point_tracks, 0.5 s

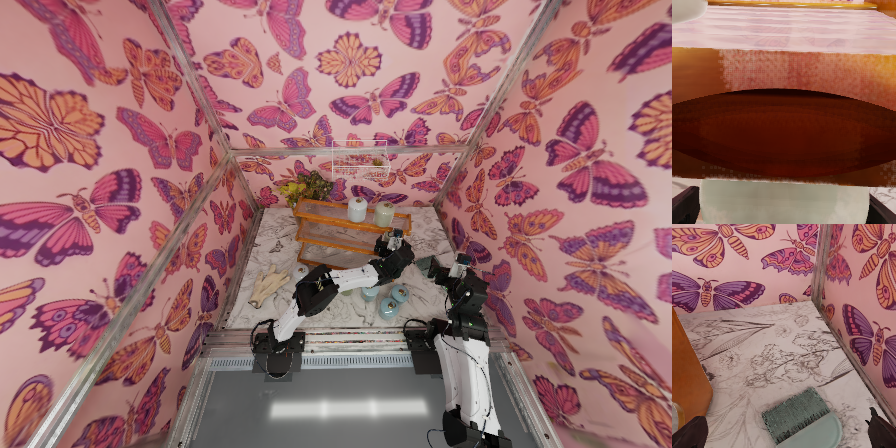R 427 152 730, 19 -57 80, 98 15 -13, 94. L 245 68 828, 21 -59 78, 98 16 -14, 93. Camera 893, -1 -63 -77
0: (455.8, 289.3, 0.634)
1: (430.7, 260.5, 0.737)
2: (461.9, 265.7, 0.722)
10: (392.4, 259.5, 0.734)
11: (404.9, 241.7, 0.820)
12: (378.7, 237.2, 0.836)

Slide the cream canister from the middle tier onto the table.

0: (456.0, 289.3, 0.634)
1: (430.7, 260.6, 0.737)
2: (461.9, 265.7, 0.722)
10: (393.1, 258.1, 0.727)
11: (402.2, 239.2, 0.812)
12: (383.9, 235.7, 0.823)
